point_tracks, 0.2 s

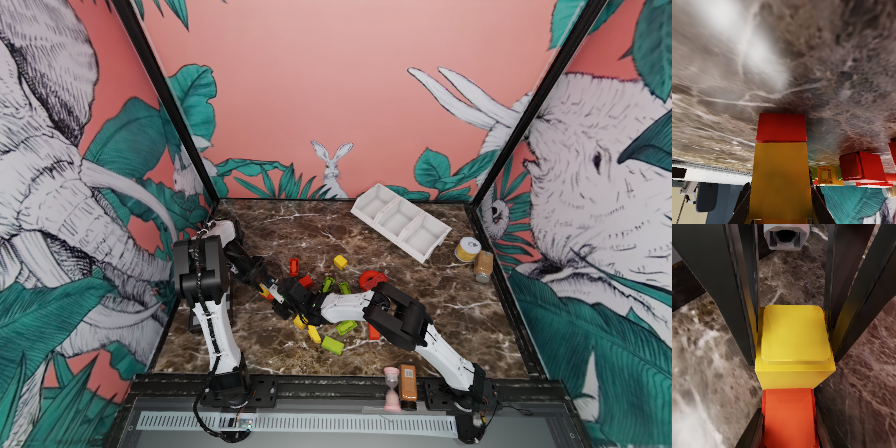R -207 251 925, -69 5 73, 52 -66 54, 31. L -240 206 906, 49 77 41, 50 -64 58, 31. Camera 894, 1 -63 -77
0: (295.7, 303.3, 0.838)
1: (270.4, 303.8, 0.912)
2: (280.0, 291.7, 0.939)
10: (241.1, 260.3, 0.857)
11: (268.9, 280.2, 0.921)
12: (258.8, 291.9, 0.891)

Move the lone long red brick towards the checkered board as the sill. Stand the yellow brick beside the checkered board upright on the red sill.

0: (295.7, 303.3, 0.838)
1: (273.4, 300.0, 0.920)
2: (277.1, 295.3, 0.931)
10: (242.4, 263.0, 0.861)
11: (266.6, 286.3, 0.917)
12: (262.6, 290.9, 0.905)
